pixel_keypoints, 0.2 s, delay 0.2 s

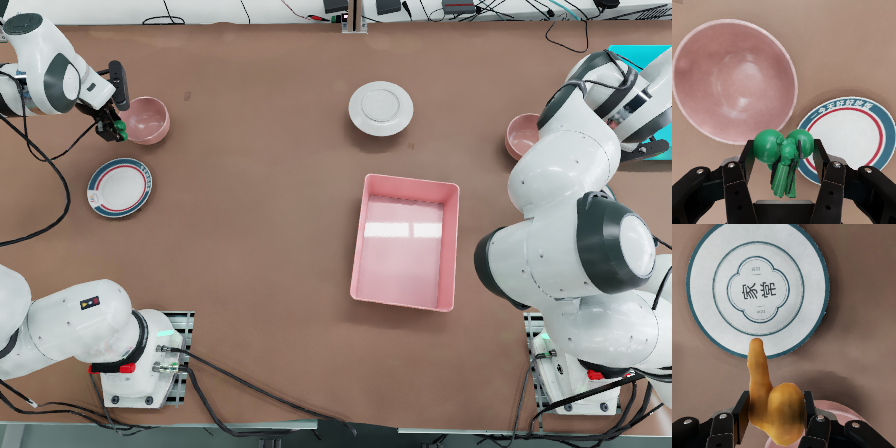R 606 -173 1008, 3 31 95, -97 25 -5, 45. L -578 -251 1068, -1 33 94, 28 91 -32, 60. Camera 1046, -2 -32 -95

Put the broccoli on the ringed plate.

R785394497757426496749433497 L249333478278383487277364475
